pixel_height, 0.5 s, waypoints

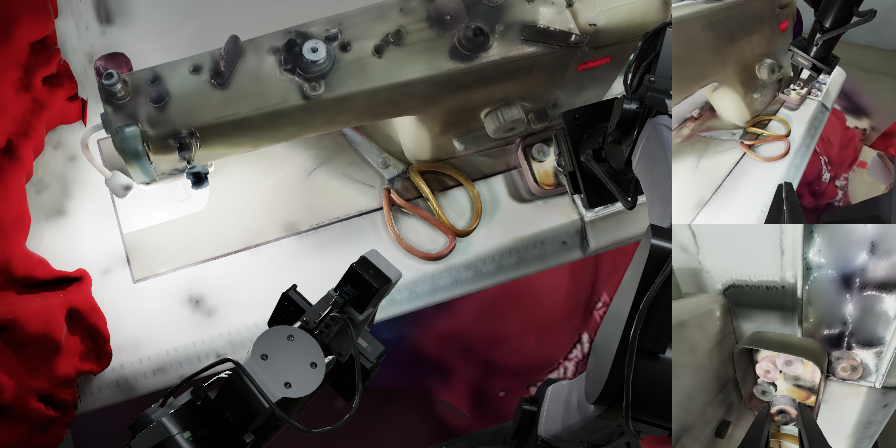R 255 946 356, -16 95 25, 27 29 -92, 20. L 38 826 183, 62 42 66, 73 0 -69, 0. Camera 989, 0 96 29, 100 0 0

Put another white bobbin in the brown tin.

R567168022500500500495 L378292163
